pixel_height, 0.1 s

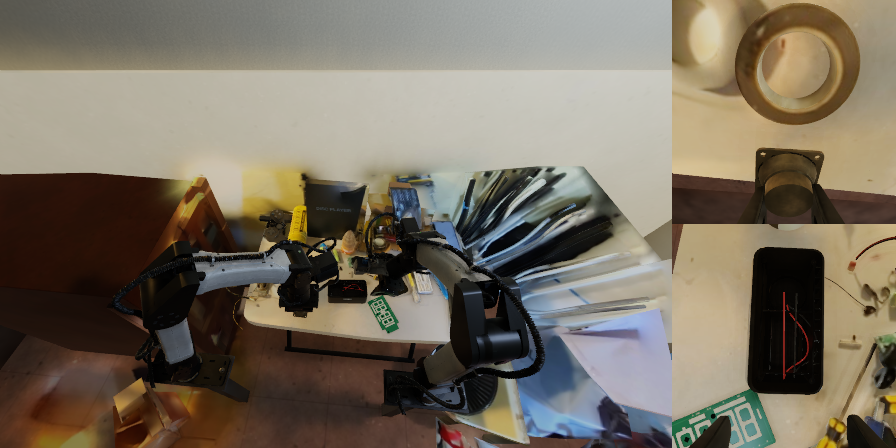R 127 748 372, -51 86 2, -3 -4 100, 68. L -83 780 303, -3 100 -3, 100 3 1, 27. Camera 826, 2 79 62, 100 -2 0

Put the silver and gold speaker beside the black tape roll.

R381271080497512476501 L306310030503500496495
